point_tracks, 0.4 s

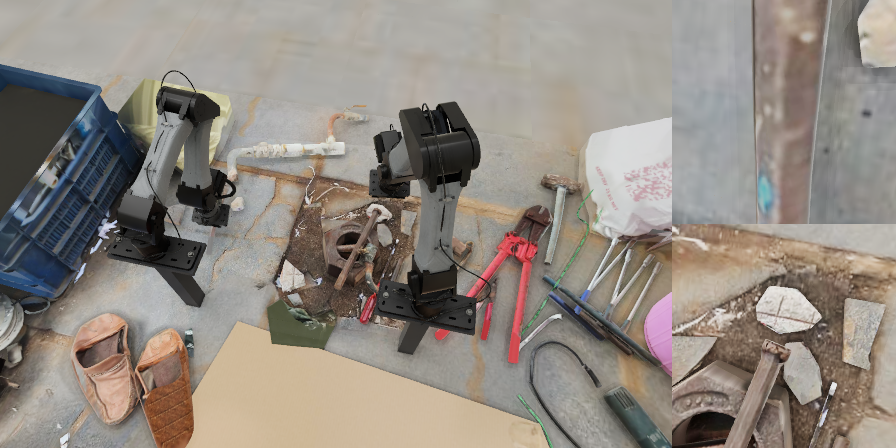R 136 -95 1150, 2 9 100, 100 4 -3, 39. L -379 -12 1337, -12 22 97, 99 13 10, 18. Camera 1192, 0 -51 -86
0: (391.3, 180.4, 1.030)
1: (375.6, 188.5, 1.150)
2: (397.5, 189.4, 1.149)
10: (209.0, 210.3, 1.221)
11: (221.4, 220.8, 1.339)
12: (209.2, 219.2, 1.335)

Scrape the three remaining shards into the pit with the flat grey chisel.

0: (391.3, 180.5, 1.030)
1: (375.5, 188.6, 1.151)
2: (397.7, 189.5, 1.149)
10: (208.7, 211.8, 1.224)
11: (217.8, 222.3, 1.340)
12: (211.4, 221.4, 1.338)
